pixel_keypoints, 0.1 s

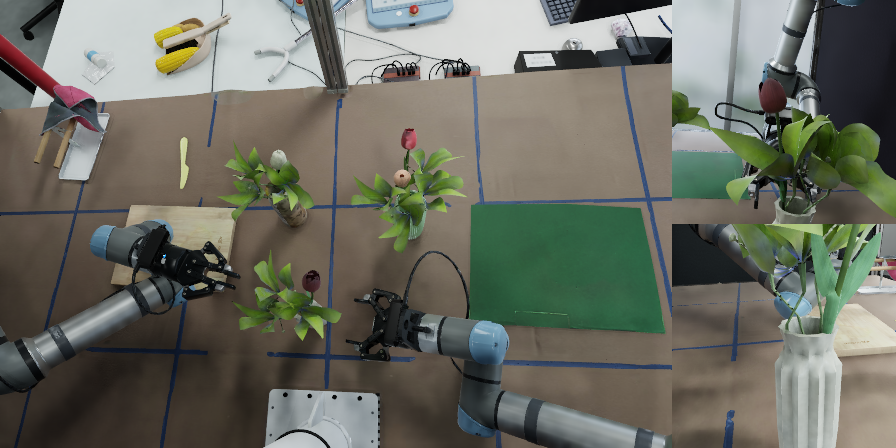R 34 216 958, -82 -1 57, 22 -93 30, 88. L -224 122 919, 95 27 -14, -30 87 -38, 22. Camera 1093, -15 -33 -93

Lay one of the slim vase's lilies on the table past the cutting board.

R560656504507680504517609504 L347561500394596501400573498
